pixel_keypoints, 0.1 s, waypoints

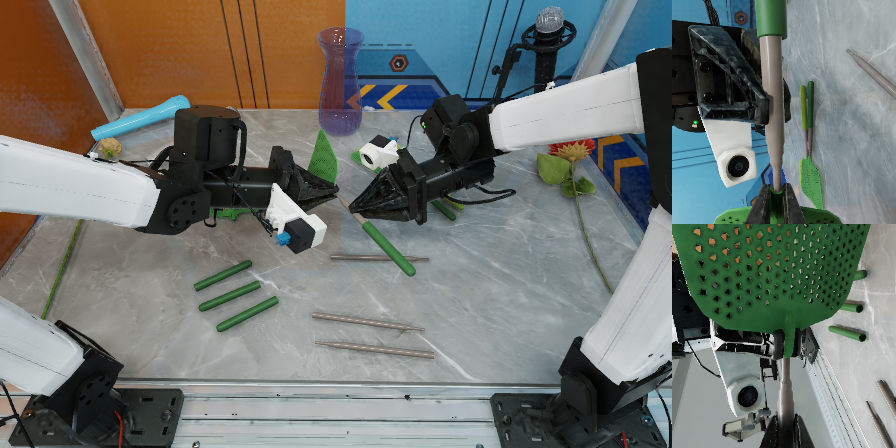R 33 -22 550, -93 37 -5, 19 59 78, 9. L -11 -49 575, 91 0 42, -28 76 59, 7. Camera 541, 0 -68 -73

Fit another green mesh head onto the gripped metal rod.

R602428500524468512526480499 L417457478493458499495439505
